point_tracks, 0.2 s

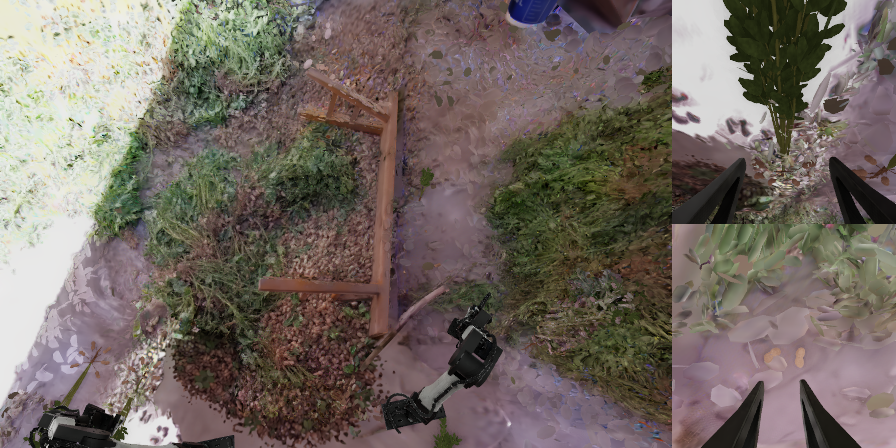R 497 431 1430, 15 22 96, 85 47 -24, 37. L -813 698 1284, 6 33 94, -96 -25 15, 85. Camera 1520, 0 -45 -89
0: (465.3, 333.0, 1.315)
1: (452.7, 326.9, 1.437)
2: (465.8, 334.6, 1.424)
10: (87.7, 423.3, 1.171)
11: (99.1, 411.9, 1.292)
12: (124.2, 421.4, 1.277)

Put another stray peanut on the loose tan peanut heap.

0: (468.4, 334.7, 1.322)
1: (455.0, 329.4, 1.444)
2: (468.4, 337.1, 1.431)
10: (87.7, 423.3, 1.171)
11: (99.2, 411.9, 1.292)
12: (124.1, 421.4, 1.276)
